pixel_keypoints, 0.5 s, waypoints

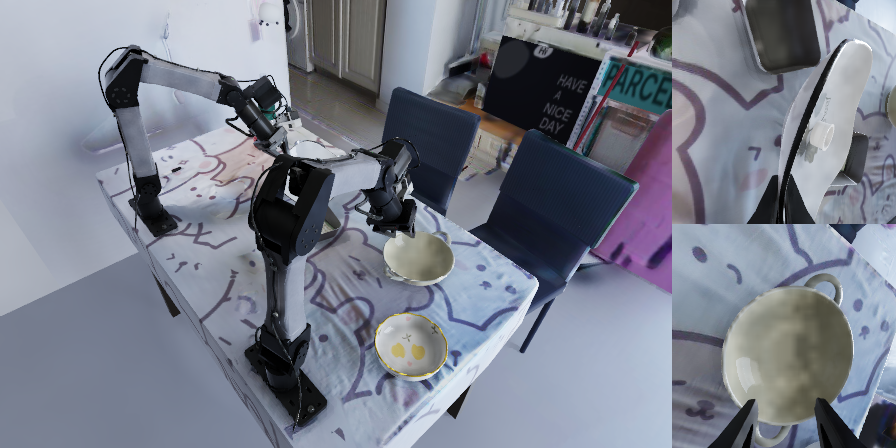R 157 20 974, 43 55 71, 85 1 -53, 44. L -142 -190 1203, 57 68 47, 58 8 -81, 5. Camera 791, 0 -74 -67

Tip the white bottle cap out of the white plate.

R548468500555513498578513502 L419347422448386461445384454
